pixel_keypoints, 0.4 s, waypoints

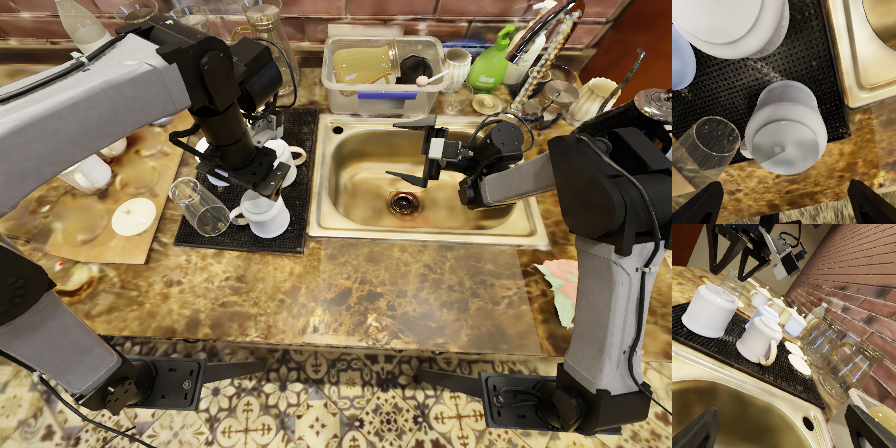R 123 -153 570, -99 -13 0, 13 -97 -19, 91. L -151 -69 506, -1 41 91, 92 37 -16, 91. Camera 734, -2 -43 -90

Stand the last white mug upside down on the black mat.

R617401500555432501564345499 L391372475444456479388424484
